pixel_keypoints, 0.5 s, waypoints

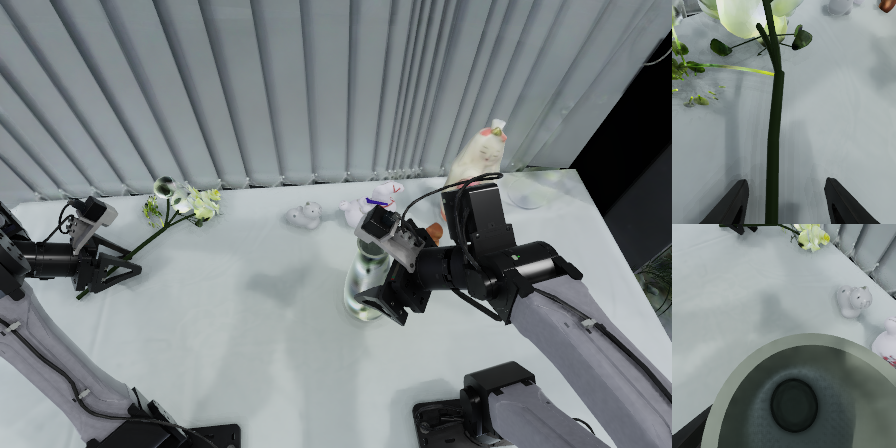R 57 72 625, -70 12 70, 41 -73 54, 92. L -379 70 761, 73 9 68, 60 40 -70, 57. Camera 688, 0 -57 -82

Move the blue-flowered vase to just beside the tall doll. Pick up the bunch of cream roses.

R605559507522606512550520506 L220552510301568516291538507
